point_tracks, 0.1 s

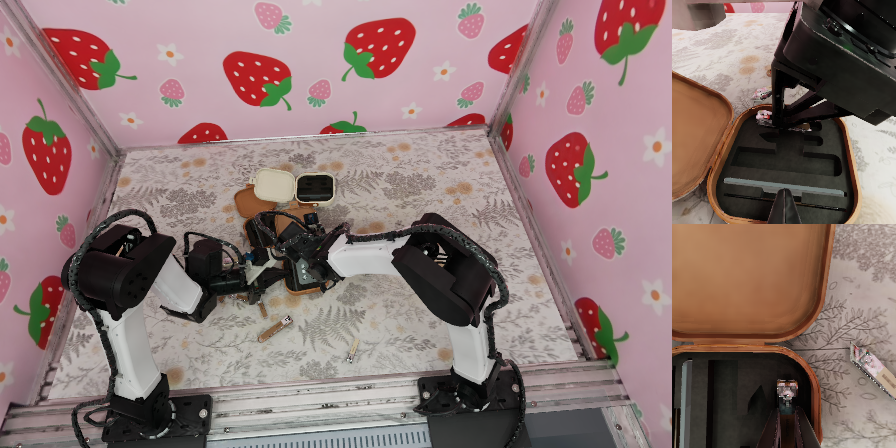R -40 96 927, -7 9 99, 98 -19 8, 11. L -122 117 910, 90 -9 42, 31 82 -49, 0. Camera 849, -2 -56 -83
0: (320.5, 265.5, 0.808)
1: (312.9, 265.8, 0.926)
2: (325.5, 263.2, 0.929)
10: (231.6, 281.7, 0.859)
11: (284.8, 277.8, 0.905)
12: (282.8, 270.3, 0.915)

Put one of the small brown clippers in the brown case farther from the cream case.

0: (321.0, 268.1, 0.802)
1: (313.9, 267.4, 0.920)
2: (324.7, 265.5, 0.922)
10: (231.4, 284.4, 0.861)
11: (284.1, 281.1, 0.910)
12: (282.0, 273.8, 0.921)
